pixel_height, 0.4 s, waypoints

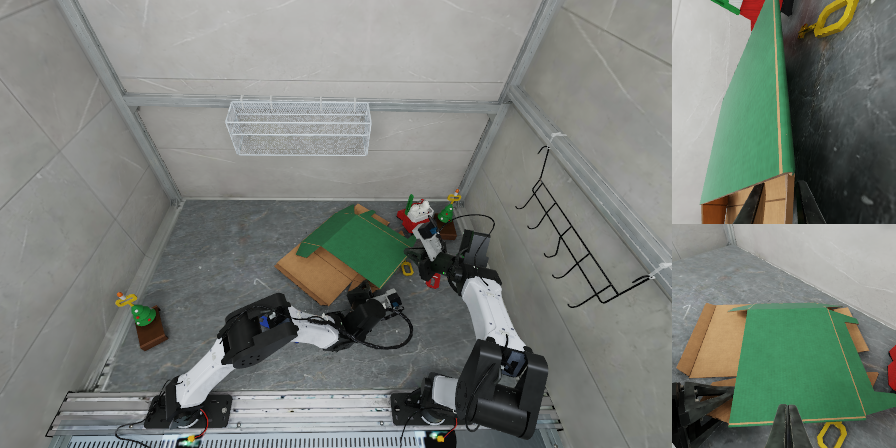R 217 675 474, -65 43 63, 70 0 72, 0. L 114 830 450, 25 32 92, 36 85 -39, 24. Camera 876, 2 76 65, 100 -2 0

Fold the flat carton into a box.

R408252200500500500500 L369288044500497500499
